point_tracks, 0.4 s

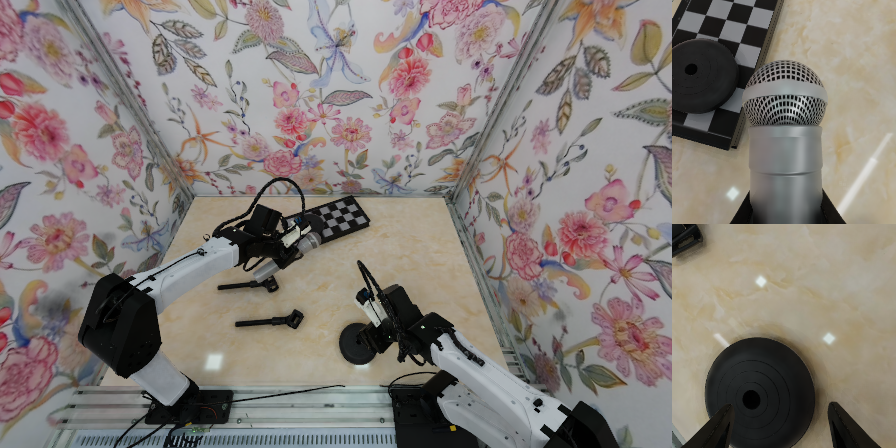R 92 295 713, -43 35 83, 73 -40 55, 62. L -122 87 789, 47 21 86, 63 60 -49, 35. Camera 796, 0 -64 -77
0: (395.8, 329.1, 0.614)
1: (359.0, 338.9, 0.691)
2: (378.3, 320.6, 0.736)
10: (269.8, 247.0, 0.686)
11: (301.6, 258.2, 0.775)
12: (291.6, 246.4, 0.802)

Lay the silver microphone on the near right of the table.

0: (395.9, 330.7, 0.615)
1: (359.3, 341.7, 0.690)
2: (378.7, 323.9, 0.736)
10: (292.1, 245.0, 0.686)
11: (320.9, 256.9, 0.772)
12: (318.3, 251.9, 0.784)
